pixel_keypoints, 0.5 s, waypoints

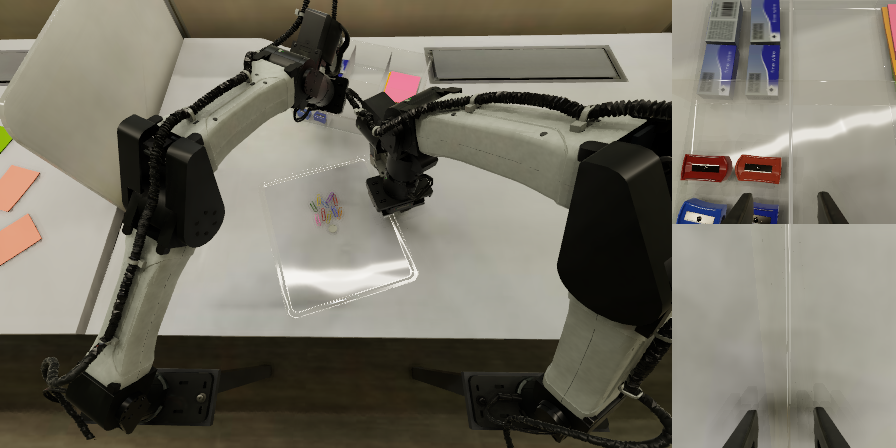R 114 -28 592, 4 43 90, 95 -29 9, 33. L -13 -286 664, 21 -27 94, 95 27 -13, 36. Camera 552, -2 -41 -91

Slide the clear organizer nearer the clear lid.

R564438533544488530564479529 L482303526506316520487309519
